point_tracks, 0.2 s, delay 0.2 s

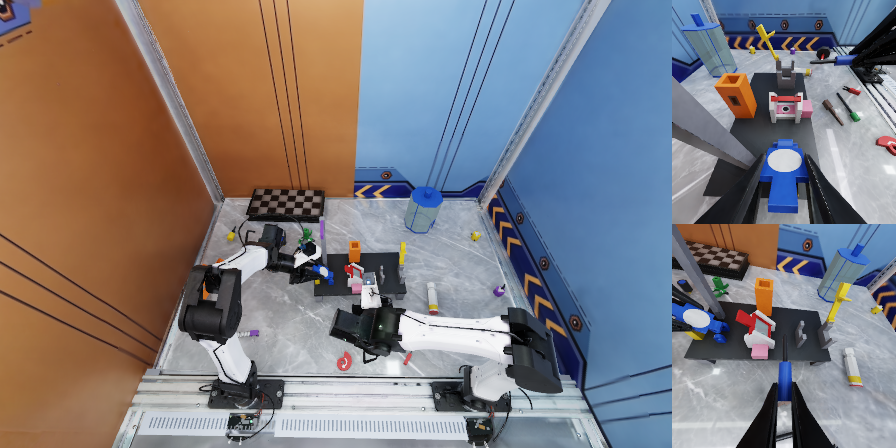R 102 208 783, 10 -26 96, 98 -12 -14, 13. L -51 148 885, 91 26 33, 2 76 -65, 40. Camera 897, -1 -64 -77
0: (373.6, 324.4, 0.668)
1: (366.6, 298.8, 0.786)
2: (378.3, 297.9, 0.781)
10: (283.3, 262.8, 0.845)
11: (319.9, 279.2, 0.866)
12: (320.1, 262.9, 0.905)

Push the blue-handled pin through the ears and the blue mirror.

0: (337.9, 340.6, 0.688)
1: (332.9, 310.1, 0.801)
2: (339.9, 309.8, 0.801)
10: (283.3, 262.9, 0.845)
11: (320.0, 273.6, 0.879)
12: (320.1, 268.1, 0.892)
